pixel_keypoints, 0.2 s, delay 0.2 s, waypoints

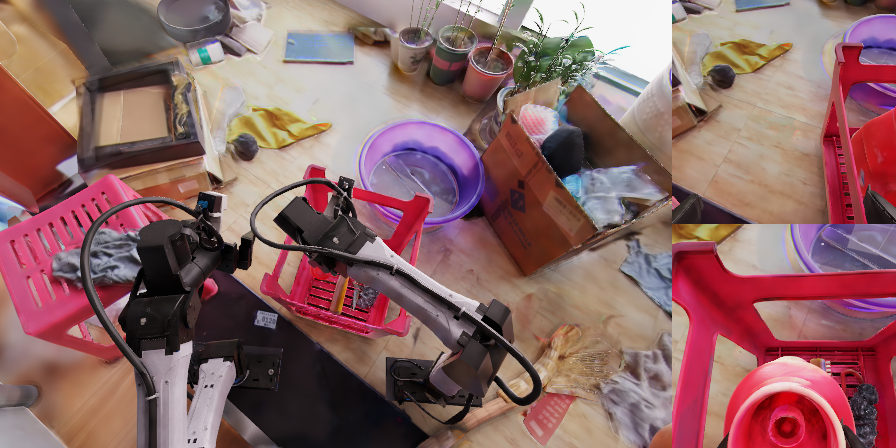R -4 0 750, 8 -25 97, 96 27 -1, 53. L -208 9 675, 22 -49 84, 96 25 -10, 91. Camera 1001, 2 -43 -90

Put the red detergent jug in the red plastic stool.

R488550593487521578500525578 L361560500423518500368495500
